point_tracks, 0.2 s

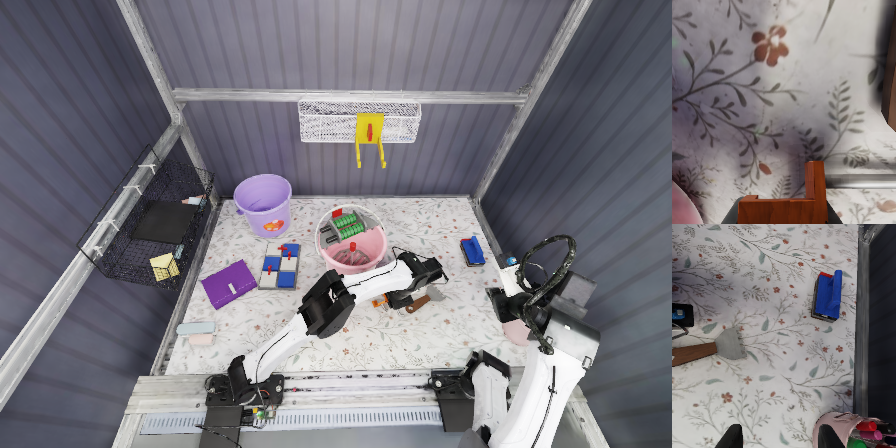R 402 163 681, 3 -10 99, 95 -30 -6, 41. L 174 236 901, -12 44 89, 34 86 -37, 37. Camera 878, 1 -64 -76
0: (530.9, 310.0, 0.562)
1: (486.0, 293.4, 0.683)
2: (510.2, 286.3, 0.680)
10: (401.3, 287.5, 0.794)
11: (392.6, 304.3, 0.890)
12: (385.5, 287.7, 0.912)

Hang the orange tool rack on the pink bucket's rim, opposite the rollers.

0: (531.0, 310.0, 0.562)
1: (486.0, 293.4, 0.683)
2: (510.1, 286.3, 0.680)
10: (401.3, 287.2, 0.791)
11: (390.3, 298.6, 0.895)
12: (387.8, 292.7, 0.902)
